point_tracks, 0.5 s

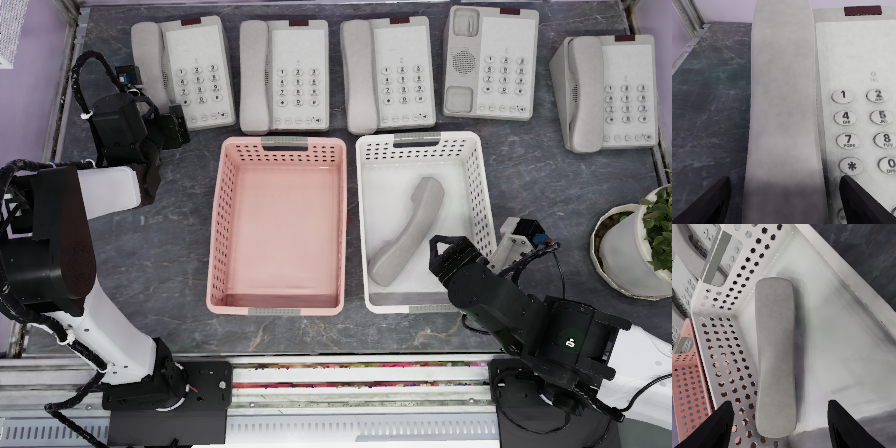R 169 46 714, -27 -44 86, 64 59 50, 66. L -329 -205 860, -13 -63 77, 99 -13 5, 77. Camera 796, -1 -30 -95
0: (491.0, 300.6, 0.611)
1: (432.4, 238.1, 0.692)
2: (462.0, 269.7, 0.736)
10: (143.7, 144.5, 0.768)
11: (182.7, 108.7, 0.863)
12: (129.0, 115.1, 0.857)

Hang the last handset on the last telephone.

0: (462.7, 266.4, 0.649)
1: (404.7, 217.0, 0.734)
2: (438.9, 249.2, 0.777)
10: (142.0, 144.7, 0.761)
11: (182.4, 110.3, 0.858)
12: (128.0, 116.8, 0.853)
